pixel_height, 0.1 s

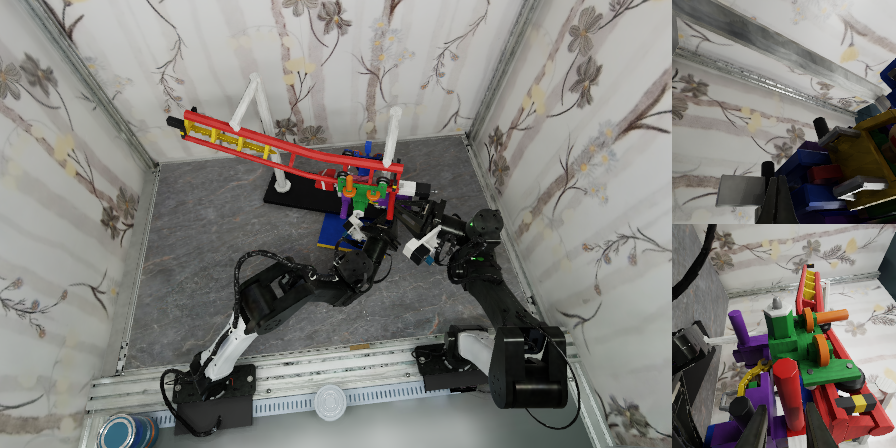R 132 673 431, -91 -6 40, 10 -99 8, 25. L 130 754 477, 44 -27 85, -47 -88 -4, 0. Camera 961, -2 86 51, 100 2 0

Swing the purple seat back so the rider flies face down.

R403217293506494499499
